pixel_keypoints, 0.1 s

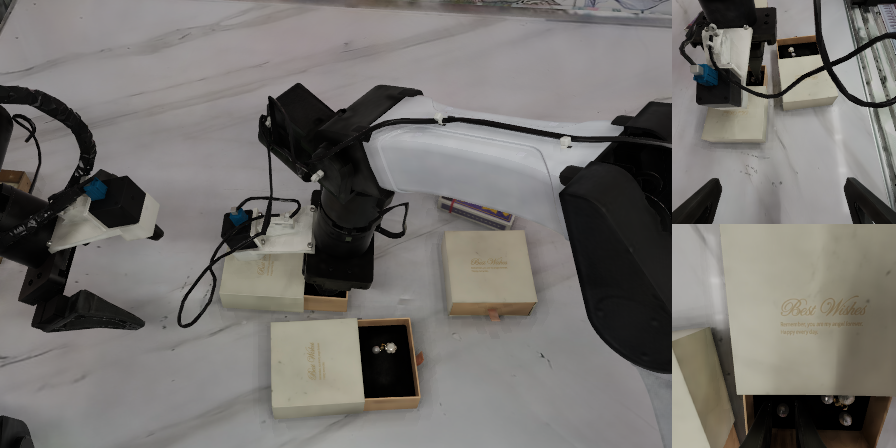R -8 59 766, -16 55 82, 5 -83 56, 19. L -183 47 658, 73 39 56, -5 84 -53, 92. Camera 707, 1 -55 -83

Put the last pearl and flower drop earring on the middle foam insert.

R513484495491603494493551498 L178499500292661498317496501
